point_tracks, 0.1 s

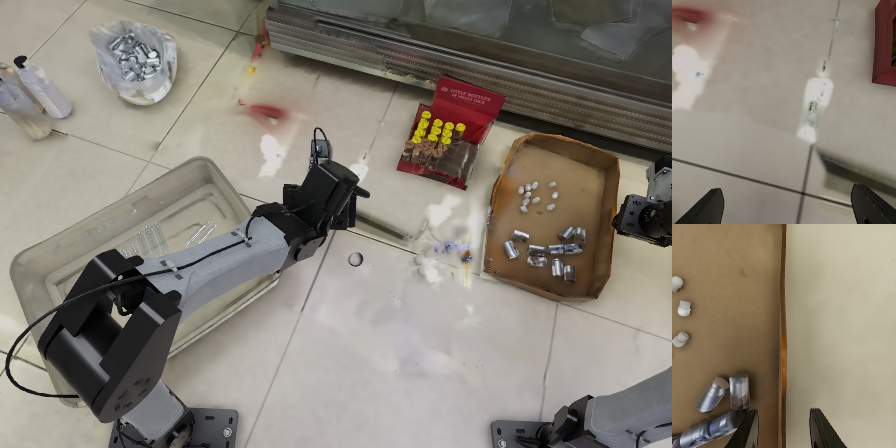R 541 1 800, 10 7 99, 95 30 -12, 33. L -22 -51 793, 10 -33 94, 99 7 -8, 78. Camera 800, 1 -45 -90
0: (669.6, 218.9, 0.681)
1: (612.1, 220.1, 0.804)
2: (641.3, 228.7, 0.797)
10: (314.6, 216.5, 0.680)
11: (350.7, 197.8, 0.789)
12: (297.9, 194.7, 0.797)

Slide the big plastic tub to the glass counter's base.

0: (681.5, 211.4, 0.653)
1: (618.1, 208.1, 0.775)
2: (649.9, 217.7, 0.770)
10: (293.1, 223.1, 0.656)
11: (334.4, 202.9, 0.764)
12: (280.5, 201.8, 0.775)
